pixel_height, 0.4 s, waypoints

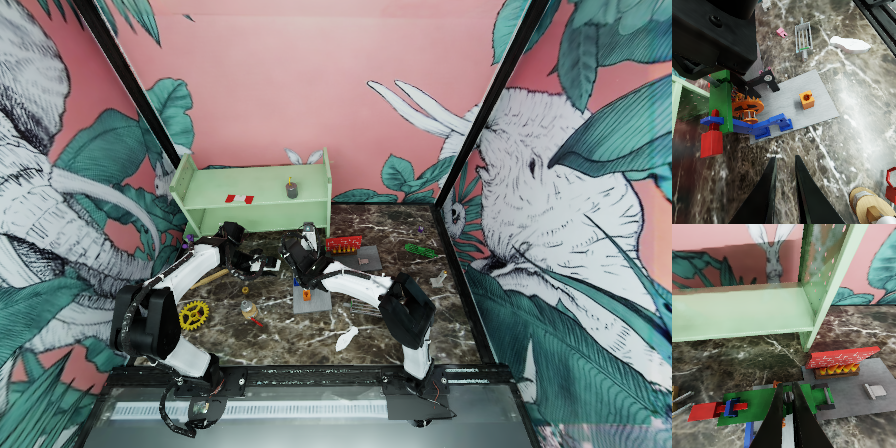R -72 719 493, -1 48 88, 100 2 1, 7. L -195 760 407, 70 71 8, -14 25 -96, 17. Camera 891, 2 77 63, 100 -2 0

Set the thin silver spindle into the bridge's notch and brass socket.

R311247158499500499493 L273272130500500500499
